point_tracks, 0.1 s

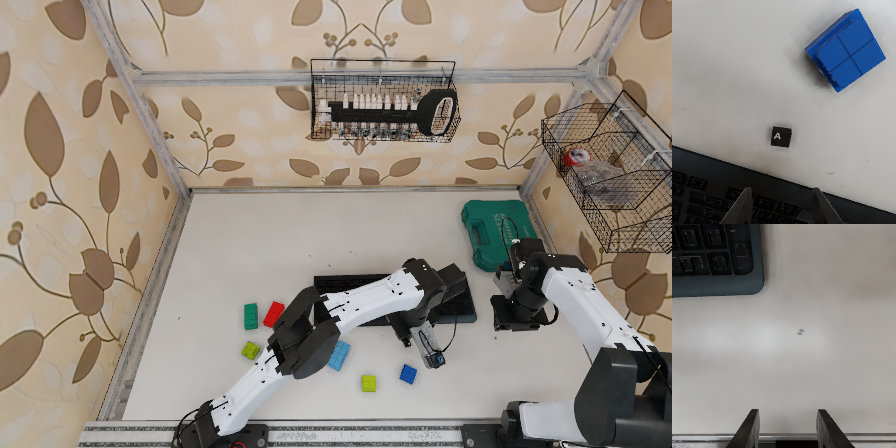R 388 235 834, 1 64 77, 100 0 -1, 35. L 172 258 872, 3 61 79, -91 34 -22, 36. Camera 905, -1 -63 -78
0: (525.7, 301.7, 0.742)
1: (493.2, 326.4, 0.835)
2: (517.3, 326.5, 0.834)
10: (414.6, 310.1, 0.777)
11: (397.6, 336.4, 0.865)
12: (418.0, 326.9, 0.878)

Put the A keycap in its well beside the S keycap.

0: (525.8, 301.8, 0.742)
1: (493.1, 326.5, 0.835)
2: (517.5, 326.5, 0.834)
10: (416.1, 315.6, 0.790)
11: (396.8, 340.4, 0.878)
12: (417.8, 333.8, 0.889)
